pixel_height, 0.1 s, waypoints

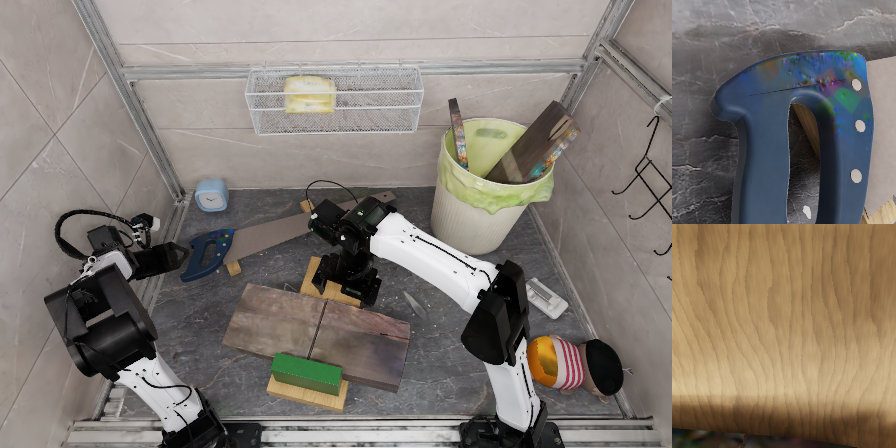R 0 696 381, -18 98 -7, 93 15 -33, 84. L -424 766 542, 29 67 68, 92 -40 0, 44. Camera 876, -1 77 64, 100 2 0

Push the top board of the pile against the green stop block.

R346296184488499496500 L178255110499500499499
